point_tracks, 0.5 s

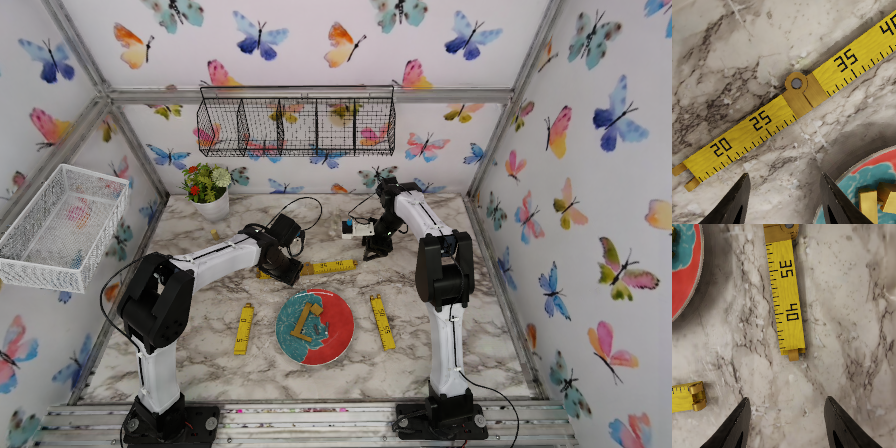R 89 79 965, -40 62 67, -1 -74 67, 54. L -136 145 945, 15 41 90, 88 35 -30, 54. Camera 884, 0 -63 -77
0: (386.7, 225.9, 0.884)
1: (366.9, 261.0, 0.940)
2: (365.2, 241.2, 0.989)
10: (275.9, 261.6, 0.837)
11: (299.8, 279.5, 0.933)
12: (278.2, 269.2, 0.956)

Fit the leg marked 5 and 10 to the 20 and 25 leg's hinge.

0: (386.7, 225.9, 0.884)
1: (367.0, 261.1, 0.939)
2: (365.2, 241.1, 0.990)
10: (236.9, 303.2, 0.765)
11: (264.6, 310.3, 0.875)
12: (237.5, 307.8, 0.879)
